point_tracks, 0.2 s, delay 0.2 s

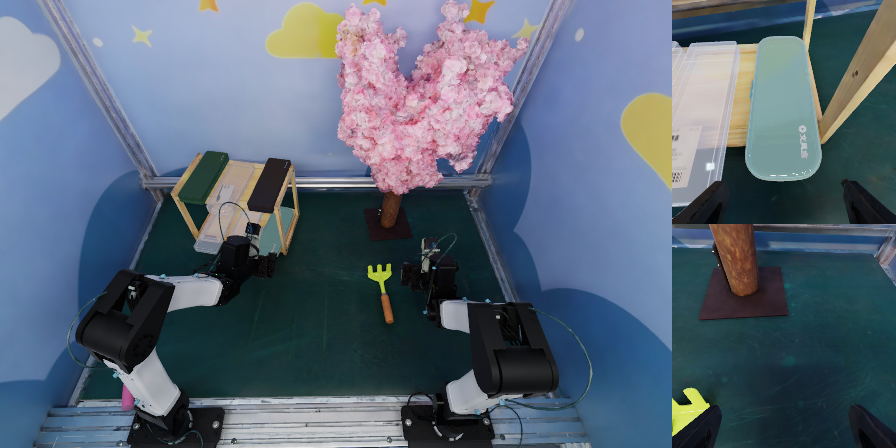R 249 120 951, 3 -31 95, 100 -2 -4, 92. L -221 87 975, 17 -25 95, 98 18 -13, 82. Camera 885, 1 -63 -77
0: (432.9, 286.1, 0.837)
1: (403.0, 266.0, 0.953)
2: (442.3, 265.5, 0.949)
10: (243.2, 268.9, 0.861)
11: (277.6, 256.8, 0.968)
12: (244.9, 250.2, 0.982)

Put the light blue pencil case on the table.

0: (432.9, 286.1, 0.837)
1: (403.0, 265.9, 0.953)
2: (442.3, 265.5, 0.949)
10: (242.7, 269.9, 0.863)
11: (276.4, 257.6, 0.972)
12: (243.4, 251.2, 0.983)
